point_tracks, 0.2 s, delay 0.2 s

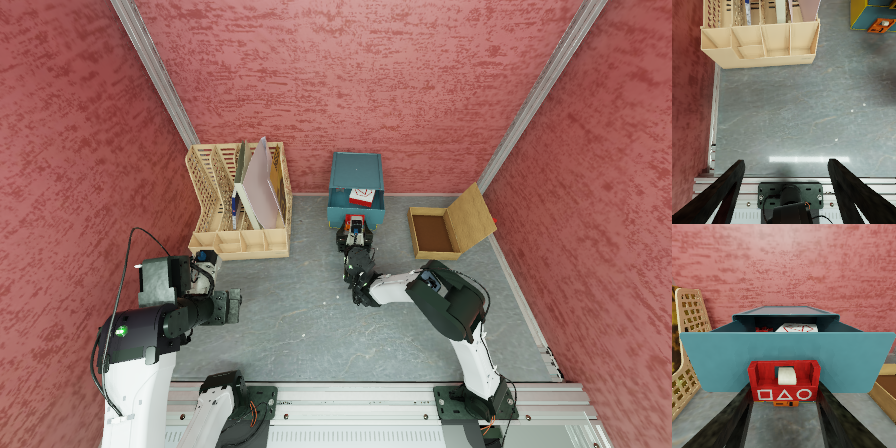R 60 1 816, 5 -82 57, 100 4 -4, 59. L -268 177 578, -1 14 99, 100 0 1, 88. Camera 799, 1 -63 -78
0: (354.3, 257.5, 0.748)
1: (342.4, 223.9, 0.818)
2: (366.8, 224.8, 0.815)
10: (190.2, 311.7, 0.460)
11: (243.2, 300.9, 0.579)
12: (196.3, 301.0, 0.578)

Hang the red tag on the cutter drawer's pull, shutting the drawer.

0: (354.2, 242.8, 0.782)
1: (348.7, 212.1, 0.852)
2: (359.9, 212.5, 0.850)
10: (190.2, 311.7, 0.460)
11: (243.4, 301.0, 0.579)
12: (196.2, 301.1, 0.578)
